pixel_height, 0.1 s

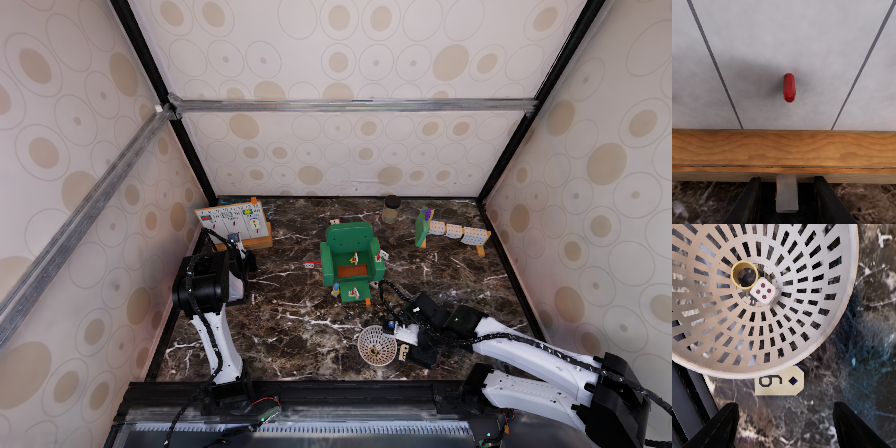R 214 833 243, -24 97 8, 28 -1 96, 66. L -333 864 580, -19 41 89, 98 -1 21, 40. Camera 884, 0 77 64, 100 -1 0

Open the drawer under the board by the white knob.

R411347051500500500501 L243252020500500500460
